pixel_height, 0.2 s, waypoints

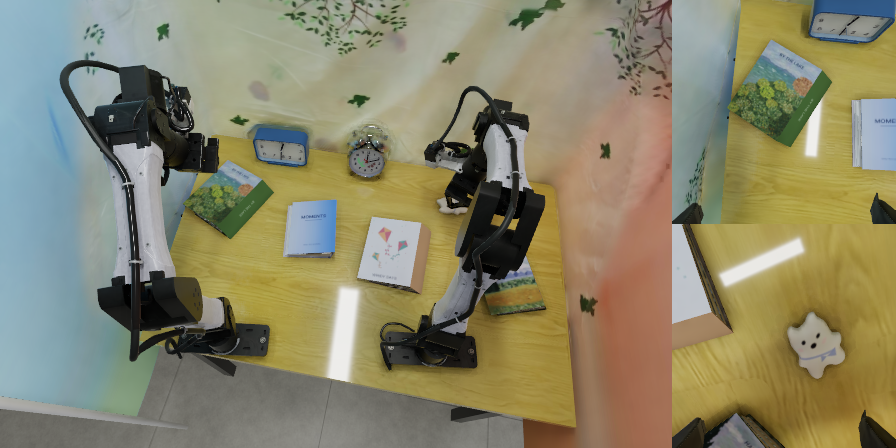R 295 818 534, -10 99 9, 51 -3 86, 85. L -279 642 488, 2 89 45, 100 0 -5, 92. Camera 952, 0 88 48, 100 0 0

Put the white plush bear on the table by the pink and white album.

R457188110499472493497
